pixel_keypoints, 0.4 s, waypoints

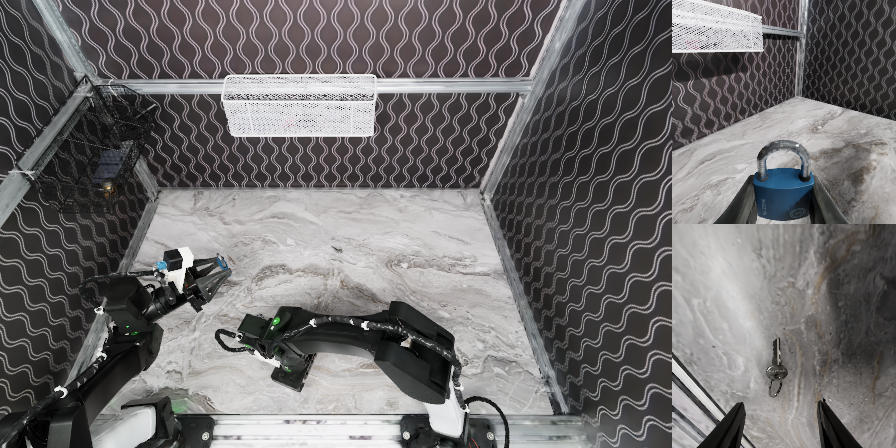R -86 344 813, 2 63 78, 36 -73 58, 52. L -252 96 773, 79 -48 38, 61 61 -51, 37. Camera 892, 0 -63 -78

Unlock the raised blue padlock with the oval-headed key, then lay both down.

R455703525455750524468705522 L333610502388570515384561491
